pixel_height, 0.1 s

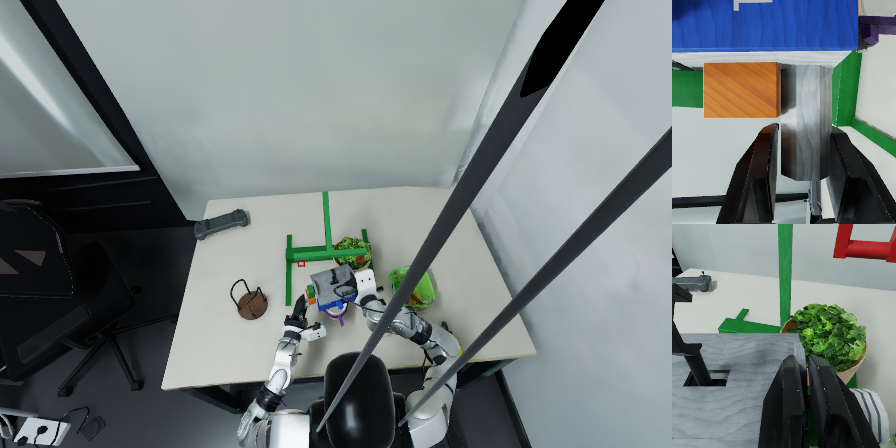R 43 793 438, -31 28 91, 95 0 32, 5. L -106 866 394, 18 9 98, 3 99 -10, 24. Camera 1023, -1 78 62, 100 1 0

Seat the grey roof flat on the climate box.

R354276224499500500495 L304300158501501499476
